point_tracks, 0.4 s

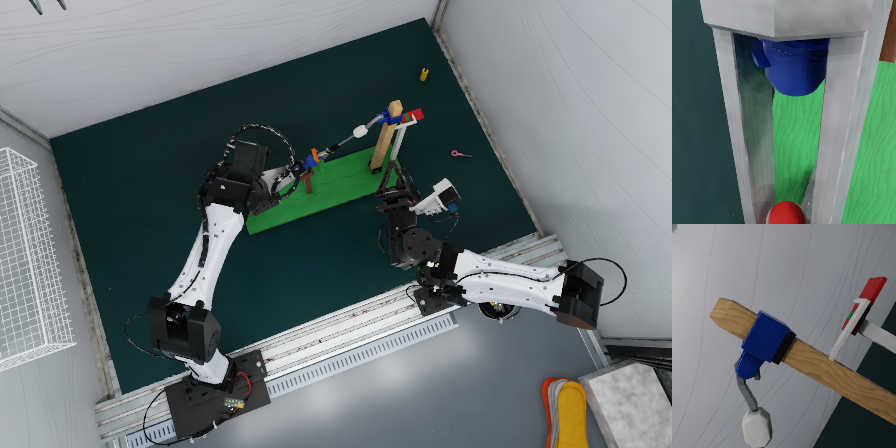R 127 -109 866, -5 -98 21, 48 16 86, 58. L -165 -89 1004, 10 -16 98, 46 88 10, 29. Camera 1093, 0 -25 -97
0: (402.8, 227.9, 0.841)
1: (390.8, 165.3, 0.833)
2: (404.4, 175.5, 0.900)
10: (251.6, 190.8, 0.886)
11: (271.4, 195.7, 1.006)
12: (261.6, 177.2, 1.001)

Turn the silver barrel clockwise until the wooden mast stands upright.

0: (402.9, 228.0, 0.841)
1: (390.6, 165.4, 0.833)
2: (404.3, 175.6, 0.900)
10: (244.8, 175.6, 0.892)
11: (268.4, 191.4, 1.006)
12: (265.9, 183.8, 1.010)
